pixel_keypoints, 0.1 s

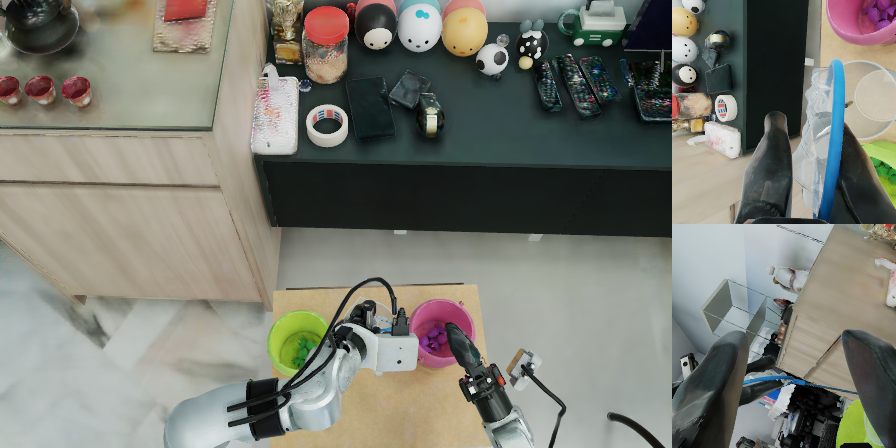R 180 165 904, -45 -88 13, 15 7 99, 48. L 55 137 896, 36 -25 90, -5 96 29, 13. Camera 1295, -2 -46 -89

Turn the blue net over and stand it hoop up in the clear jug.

R658775500621669497619661502 L509694518536652515537627516
